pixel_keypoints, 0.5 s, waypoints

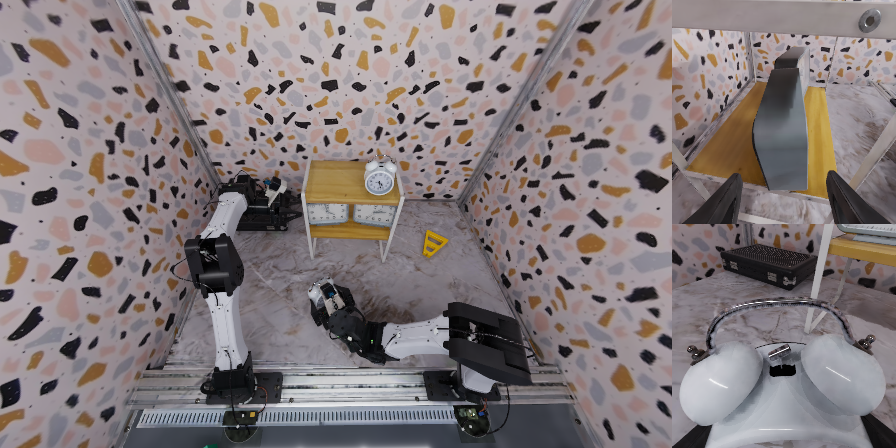R -36 225 717, -49 -40 77, 84 -46 30, 81. L -130 -55 769, 97 2 22, 14 73 -67, 64. Camera 791, 2 -64 -77

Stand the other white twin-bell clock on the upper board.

R504586330479546377507534352 L421479511458494509456468520
